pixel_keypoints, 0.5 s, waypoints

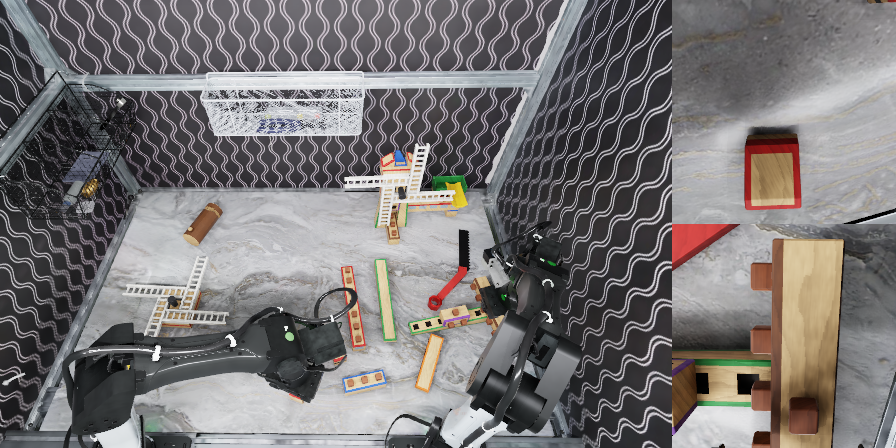R 377 189 888, 3 39 92, 98 -20 5, 57. L -77 341 798, 4 62 78, 93 25 -26, 46. Camera 914, -1 -62 -79

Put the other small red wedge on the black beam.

R681603500643625500676615500 L454716500472750503447735498
